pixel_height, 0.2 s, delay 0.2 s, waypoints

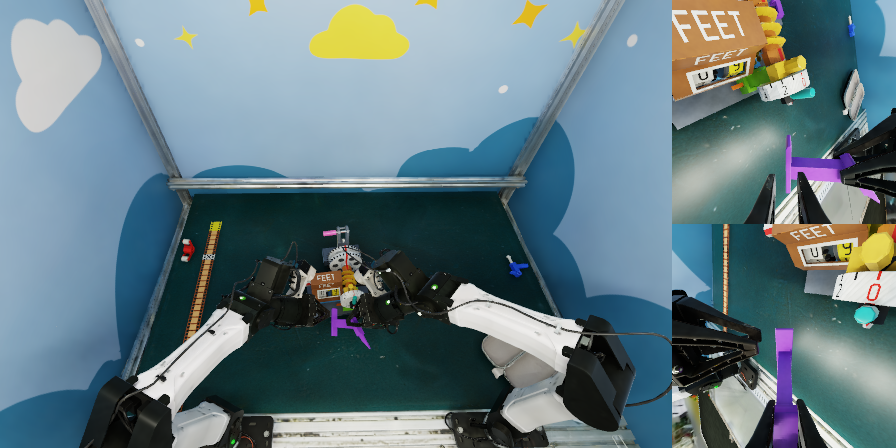R 52 746 315, -67 74 0, 72 66 23, 16. L -20 760 338, 70 68 21, 71 -67 -23, 16. Camera 906, 1 78 63, 100 -2 0

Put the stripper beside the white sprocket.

R353320161500500500484 L319312158501501499499
